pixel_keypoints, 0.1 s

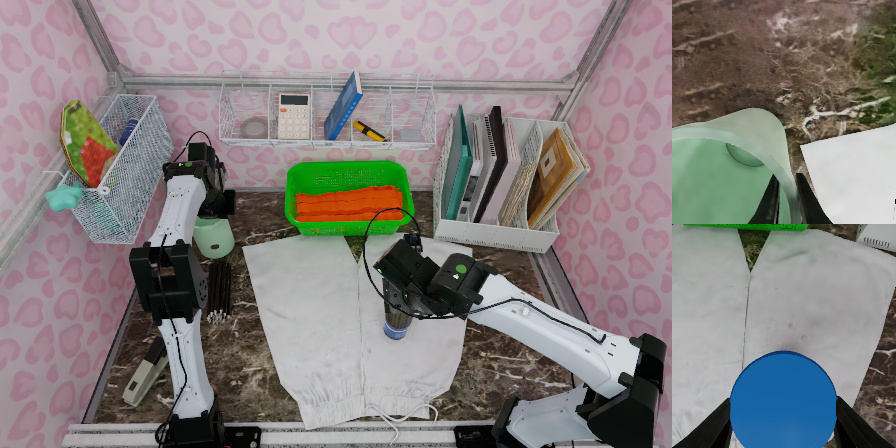R 148 144 755, -3 17 99, 100 -4 4, 70. L -303 -27 980, 0 31 95, 100 -3 1, 13. Camera 876, -1 -64 -77

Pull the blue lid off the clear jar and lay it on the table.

R584605502558605502581603500 L373460502391484503384484502
